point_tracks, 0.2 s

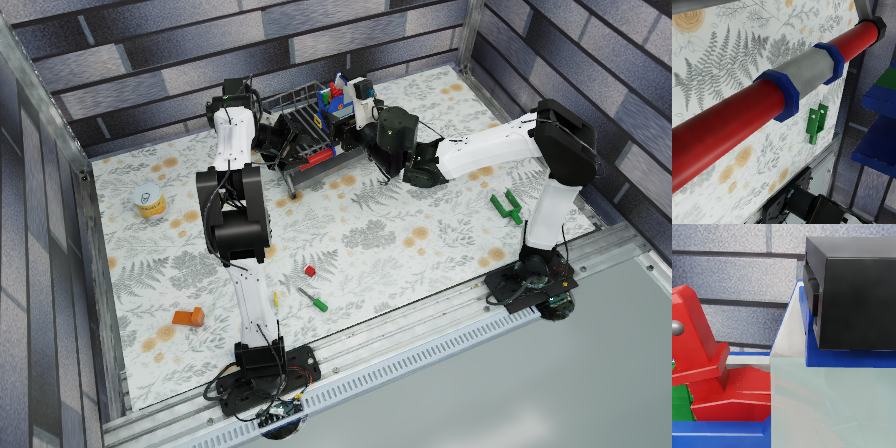R 12 -244 1022, -55 -67 50, 84 -44 33, 81. L -57 -157 1042, 75 11 65, 50 -73 -47, 50. Camera 955, 0 -59 -81
0: (375.3, 141.4, 0.961)
1: (321.4, 116.7, 1.005)
2: (361.6, 99.5, 1.038)
10: (261.9, 138.2, 0.964)
11: (317.5, 137.5, 1.026)
12: (301.9, 163.4, 1.058)

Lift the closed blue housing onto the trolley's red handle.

0: (375.0, 143.0, 0.965)
1: (324.9, 116.9, 1.012)
2: (358.9, 102.5, 1.039)
10: (261.9, 138.2, 0.964)
11: (317.5, 137.4, 1.026)
12: (302.0, 163.4, 1.058)
